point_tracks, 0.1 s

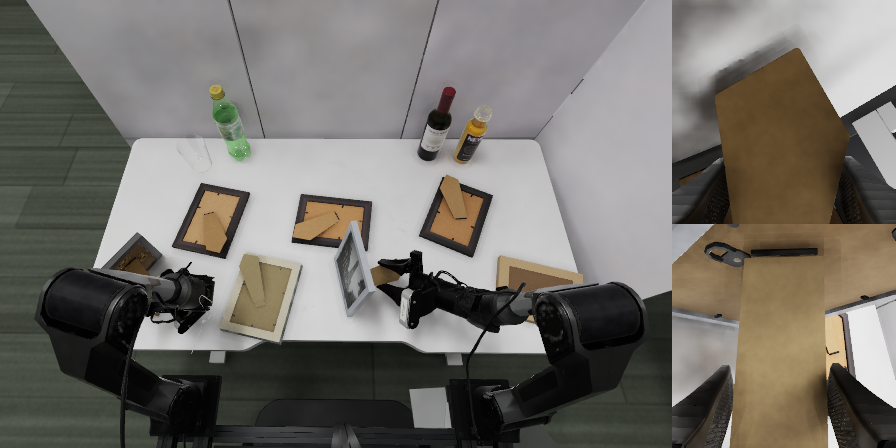R 105 112 791, -79 -20 58, 1 -95 -31, 49. L -426 154 808, -78 10 62, -48 55 -69, 57. Camera 848, -1 -44 -90
0: (435.8, 291.7, 0.721)
1: (383.0, 289.1, 0.801)
2: (384.7, 260.5, 0.780)
10: (172.9, 293.4, 0.733)
11: (131.5, 304.5, 0.781)
12: (160.4, 281.2, 0.834)

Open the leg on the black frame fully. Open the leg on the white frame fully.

0: (435.9, 291.8, 0.721)
1: (383.5, 281.8, 0.796)
2: (384.3, 268.3, 0.786)
10: (172.9, 293.4, 0.733)
11: (138.5, 298.9, 0.794)
12: (154.1, 286.3, 0.822)
